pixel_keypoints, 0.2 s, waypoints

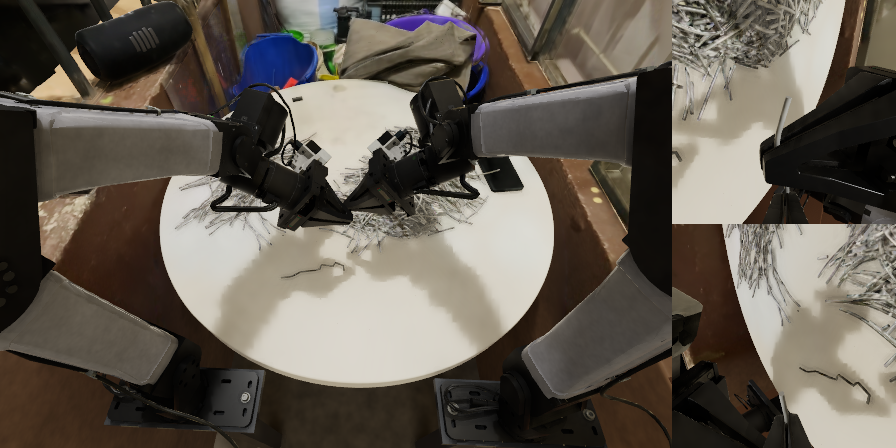R 25 -34 559, -79 33 52, 61 50 61, 3. L 13 -12 535, 83 37 43, 56 -49 -67, 3. Camera 549, -3 -60 -80

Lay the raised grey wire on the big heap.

R581425500512465503518474498 L441440499513483500506492494
